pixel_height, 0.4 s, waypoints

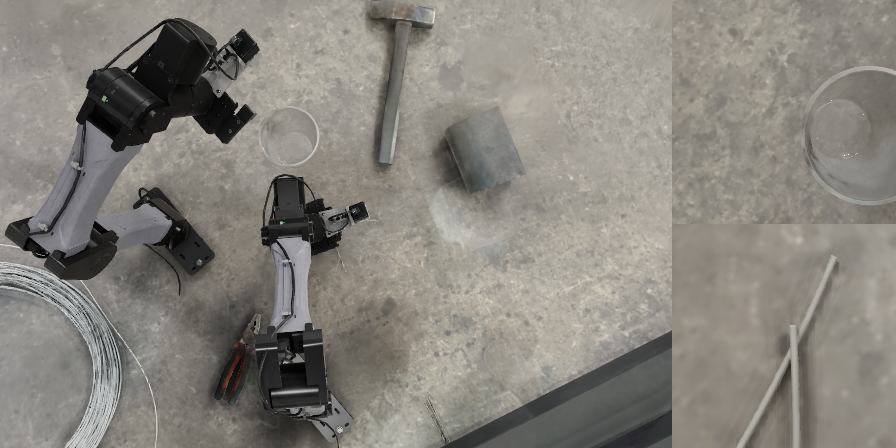R -1 1102 53, 48 87 13, 32 -4 -95, 15. L -170 822 250, 34 89 30, 65 0 -76, 92. Camera 1134, 0 100 5, 100 0 0

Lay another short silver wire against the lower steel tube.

R340227015502502503501 L231094313
